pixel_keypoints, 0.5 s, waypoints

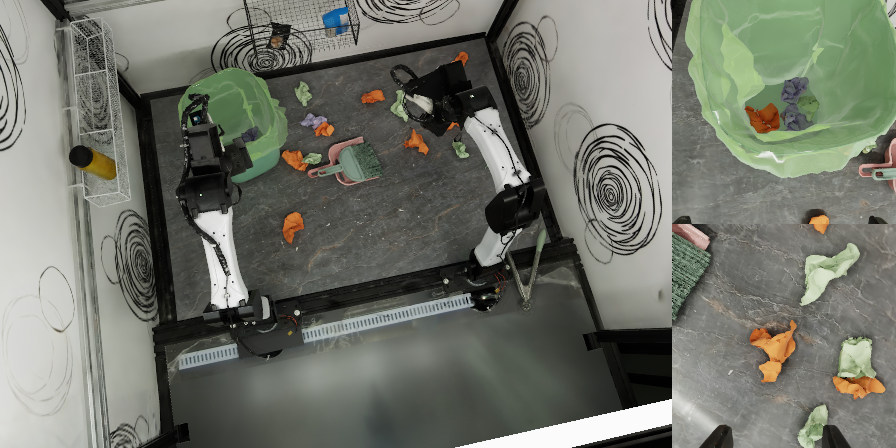R 250 -282 1253, -21 -7 98, 59 -80 6, 43. L -256 -157 1064, -11 -40 91, 95 -32 -2, 81. Camera 1350, 1 -25 -97

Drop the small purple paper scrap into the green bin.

done
